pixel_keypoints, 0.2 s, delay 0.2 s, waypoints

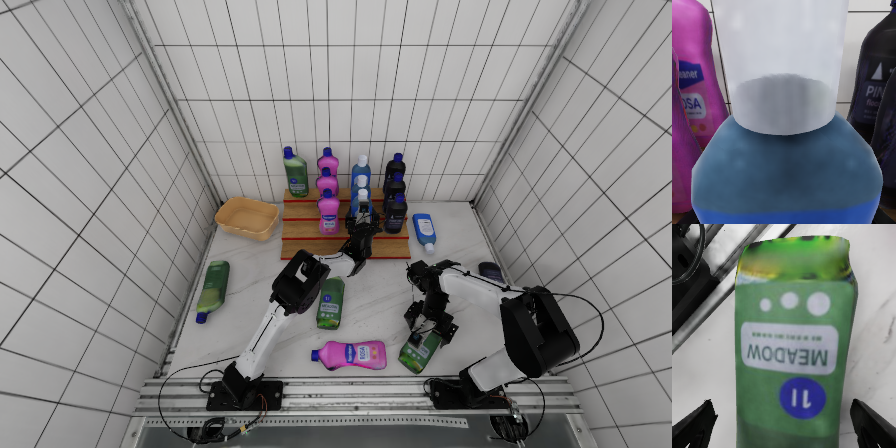R 275 333 815, 1 86 51, -75 -33 57, 92. L 95 -51 999, 1 -78 63, 100 -1 -3, 72. Camera 889, -1 -64 -76

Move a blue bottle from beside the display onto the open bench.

R603598456614659464575624468 L526526521540489525510489523
